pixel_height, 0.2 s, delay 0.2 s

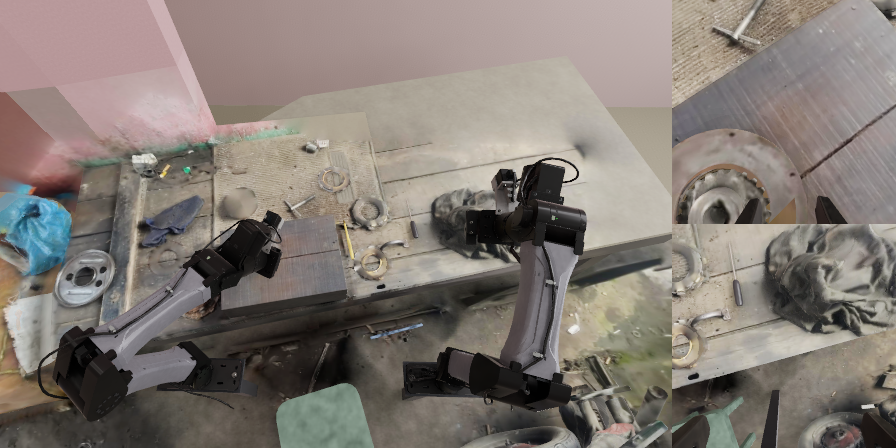R 323 676 359, 3 90 44, 100 0 -6, 92. L -171 827 376, 26 80 54, 90 0 -43, 33. Camera 976, -1 87 48, 100 1 0

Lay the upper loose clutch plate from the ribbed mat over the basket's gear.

R490229300500500500501 L278226213501493501499
